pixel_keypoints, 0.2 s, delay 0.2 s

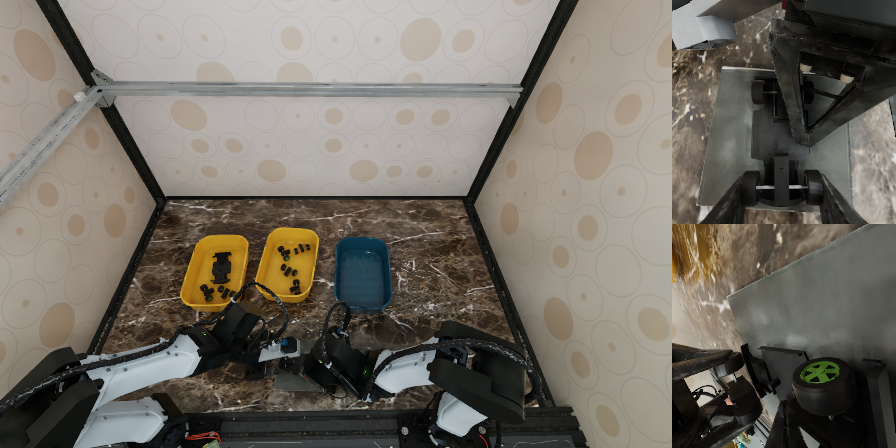R -89 365 802, -73 29 62, 62 67 40, 0. L -131 342 802, 64 46 61, 5 77 -64, 50. Camera 866, 2 -65 -76

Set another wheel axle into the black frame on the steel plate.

R501722508466722512472728510 L409691504448726507449686500
